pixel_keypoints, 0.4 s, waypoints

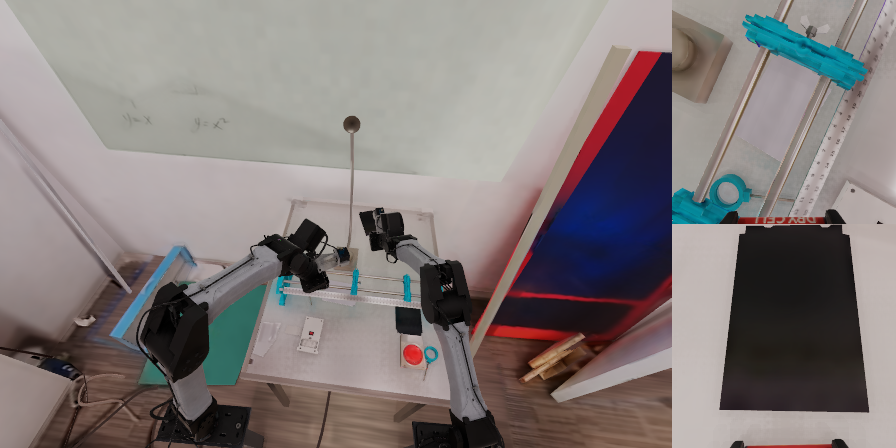R 159 53 1101, -16 -4 99, 98 -15 15, 43. L -38 161 832, 37 43 82, 32 77 -55, 43. Camera 883, 2 -65 -76

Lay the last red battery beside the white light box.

R551525500534523501548519499 L472585430493618438493589432
